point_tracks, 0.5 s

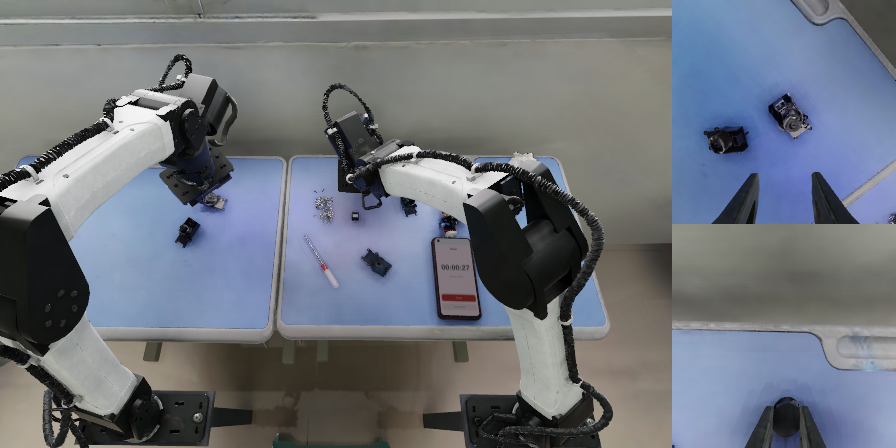R 56 -103 821, 1 -11 99, 100 0 -1, 18. L -242 -62 716, -17 28 95, 72 -62 31, 36. Camera 703, 0 -45 -89
0: (366.0, 174.8, 0.701)
1: (353.4, 175.5, 0.821)
2: (371.5, 175.5, 0.820)
10: (193.5, 162.5, 0.603)
11: (217.5, 181.2, 0.725)
12: (192.3, 199.4, 0.708)

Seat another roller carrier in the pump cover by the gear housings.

0: (394.8, 178.5, 0.637)
1: (376.8, 164.2, 0.749)
2: (389.1, 164.8, 0.751)
10: (193.5, 162.5, 0.603)
11: (217.6, 181.1, 0.725)
12: (192.1, 199.5, 0.708)
